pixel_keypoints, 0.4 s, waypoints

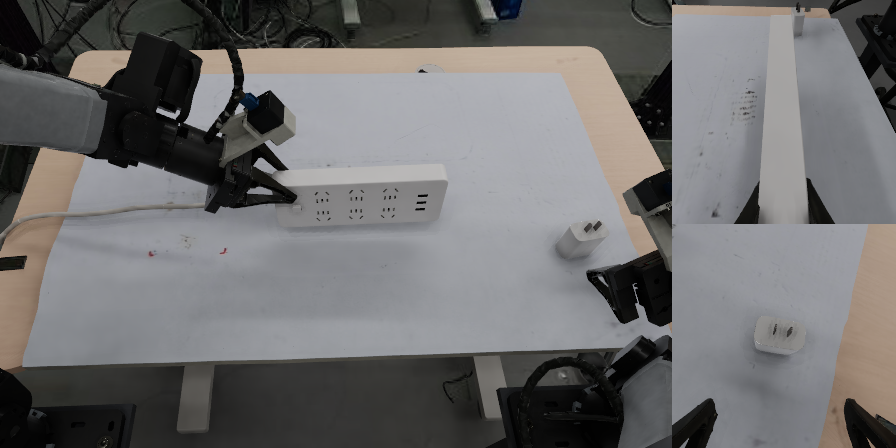R 350 45 560, -11 -13 99, 92 -38 5, 93. L -61 -45 586, 84 29 45, 3 82 -58, 26. Camera 566, 2 -54 -84

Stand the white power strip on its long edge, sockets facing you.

R869583539742546514827517533 L356400513448465529448432514
